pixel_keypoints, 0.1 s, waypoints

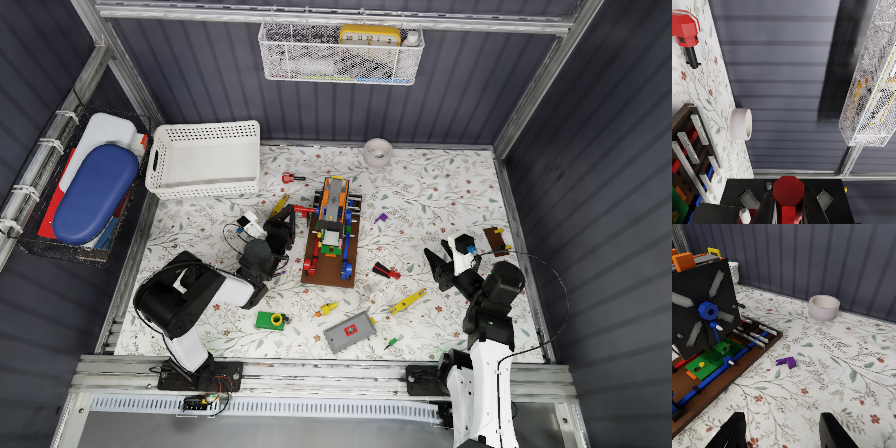R 240 59 865, -47 -63 62, 88 -41 25, 46. L -122 -34 962, 31 -83 46, 2 -48 -88, 16. Camera 981, 2 -48 -88

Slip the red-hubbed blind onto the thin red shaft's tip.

R635592499591545500610529498 L446540497463480507463485492
